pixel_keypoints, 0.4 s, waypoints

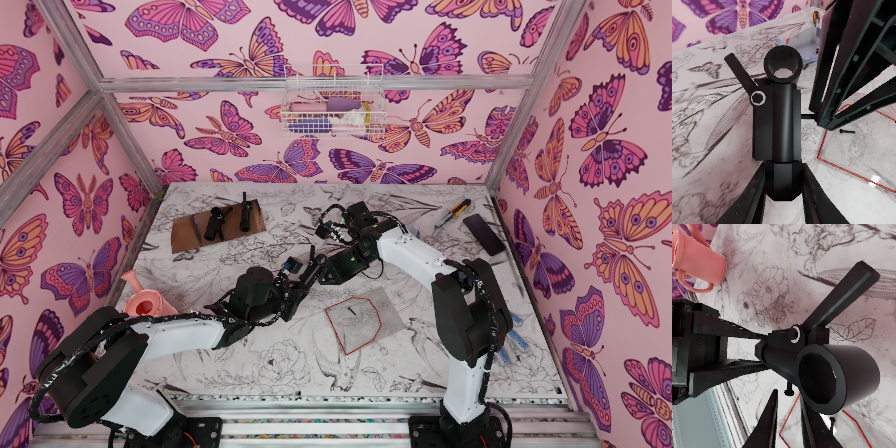R -27 137 879, -64 51 58, 57 -20 80, 18. L -89 164 891, 58 -14 80, 73 52 -44, 30. Camera 884, -1 -62 -78

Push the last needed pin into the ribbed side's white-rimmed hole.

R521550502 L428617502465596512460589496
